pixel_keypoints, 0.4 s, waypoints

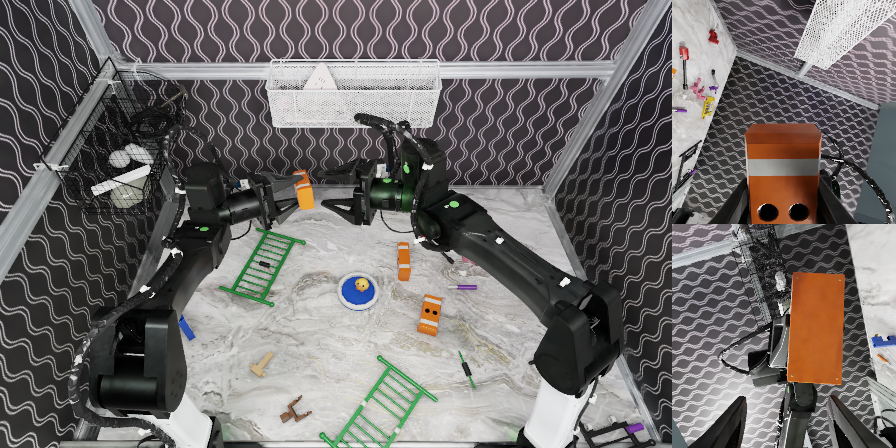R -17 -64 736, -95 -11 30, 8 83 55, 58. L -75 -68 796, 89 -31 34, -10 -85 -51, 44. Camera 891, -1 -63 -78

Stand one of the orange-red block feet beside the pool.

R552463520487427524492485523 L404475500460431504465467497
